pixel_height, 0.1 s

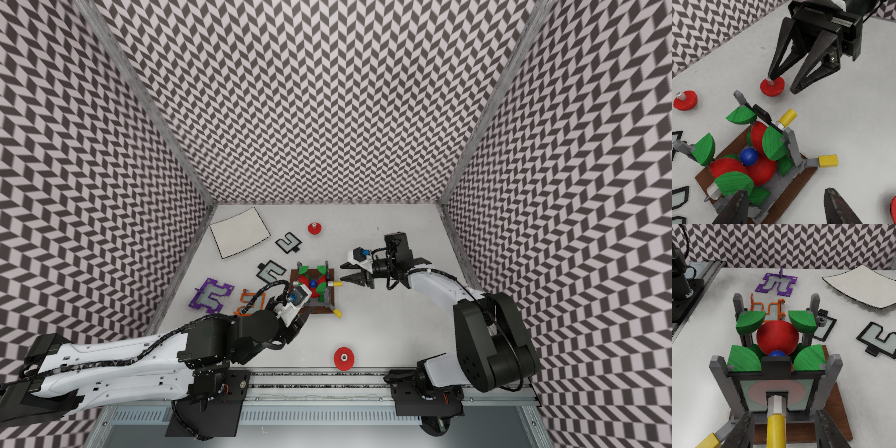R 20 634 321, -95 30 3, 2 -2 100, 35. L -87 581 208, 58 47 67, 69 16 -71, 43. Camera 799, -1 77 63, 100 1 0

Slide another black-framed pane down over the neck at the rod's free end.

R344274168499498501501 L310301226501521522501
